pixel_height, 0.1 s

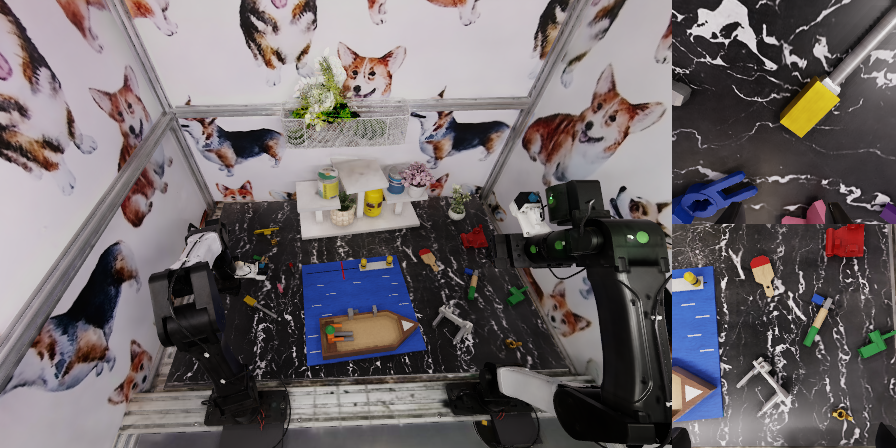R 373 518 370, -2 85 52, 100 0 3, 90. L -320 783 442, 1 100 1, 18 0 -98, 42. Camera 863, -1 75 66, 100 2 0

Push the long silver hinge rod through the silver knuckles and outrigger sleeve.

R511253345500500500501 L238289074499520484499
